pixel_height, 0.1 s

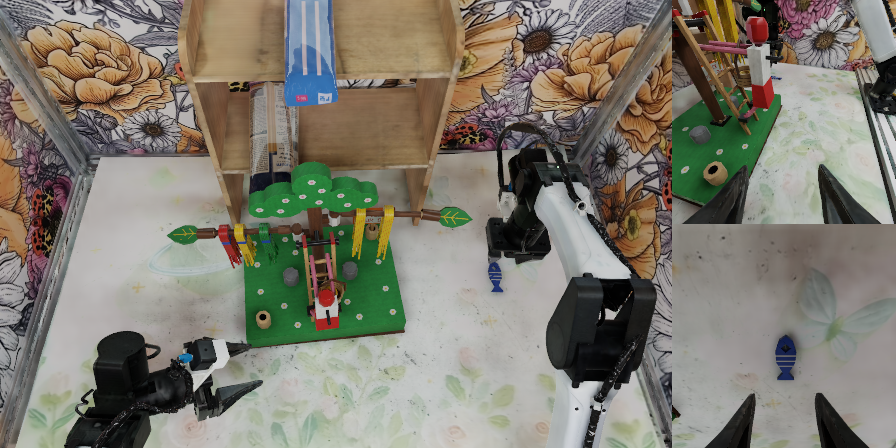R 330 852 456, 0 100 0, 100 0 -4, 49. L -130 776 224, 91 24 35, 36 1 -93, 56. Camera 926, 1 85 53, 100 -1 0

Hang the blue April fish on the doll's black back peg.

R501257057506498499499 L248366149499499500501
